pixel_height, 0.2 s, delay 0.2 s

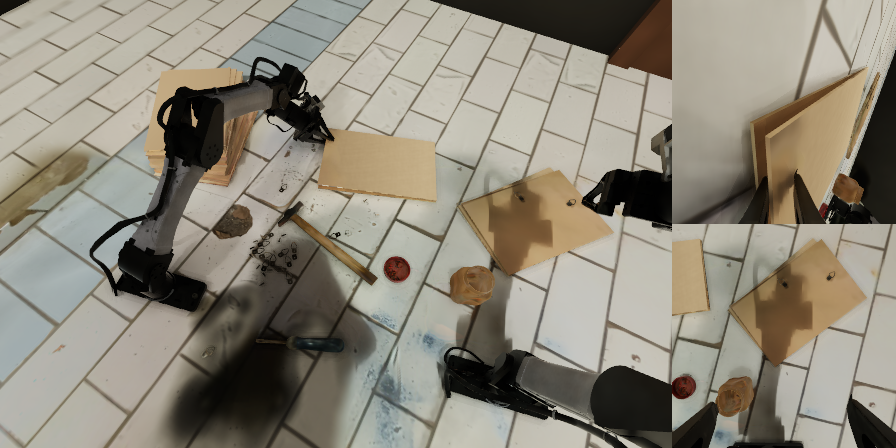R 456 415 253, 12 89 45, 96 0 -27, 92. L -12 702 654, 77 63 -11, 62 -78 -6, 16. Camera 721, 1 88 47, 100 -2 0

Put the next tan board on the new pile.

R621207307500500500500 L328138025500500499514
